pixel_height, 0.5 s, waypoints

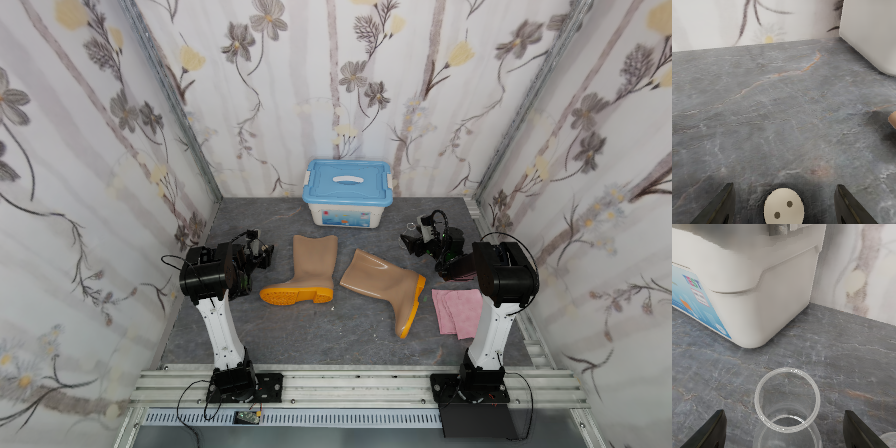R 275 805 625, -49 29 82, 86 2 51, 75. L -283 857 604, 23 36 90, 97 -1 -25, 64. Camera 882, -1 77 64, 100 1 0

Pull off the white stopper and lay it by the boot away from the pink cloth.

R416234094502500500501 L261245049500500500500
